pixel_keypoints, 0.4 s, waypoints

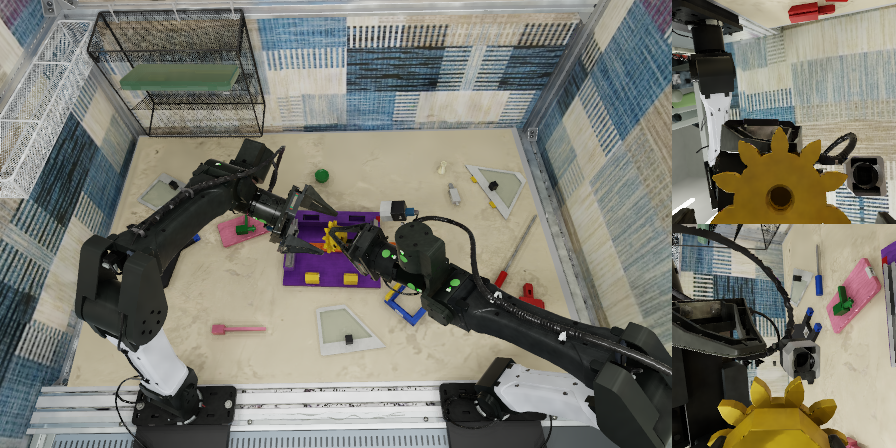R 8 28 761, -77 -33 55, 34 51 79, 42. L -23 14 763, 91 39 13, 32 -87 39, 78. Camera 898, -2 -51 -86

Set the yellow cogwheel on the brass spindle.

R557558499503518522505525479 L420468503488473503468543496
